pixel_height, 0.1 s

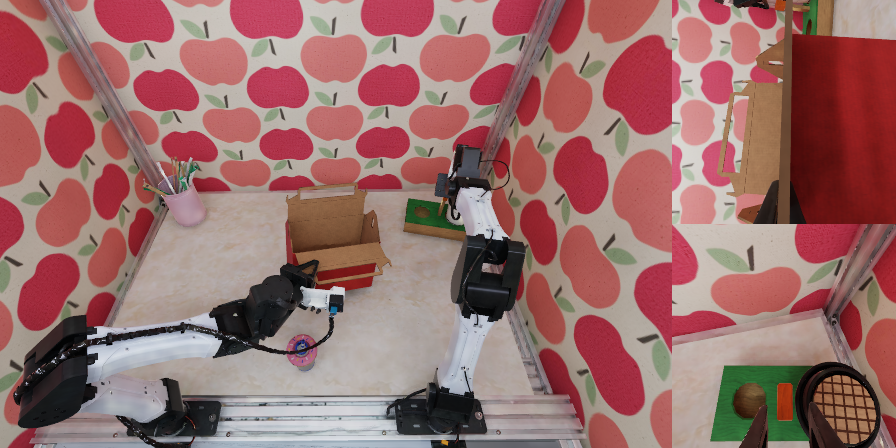R 330 664 706, 17 65 74, 98 0 -22, 27. L -63 634 411, 46 24 85, -7 97 -24, 3. Camera 861, -1 76 65, 100 2 0

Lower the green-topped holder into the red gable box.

R451185197502501500501 L316257256506501487497
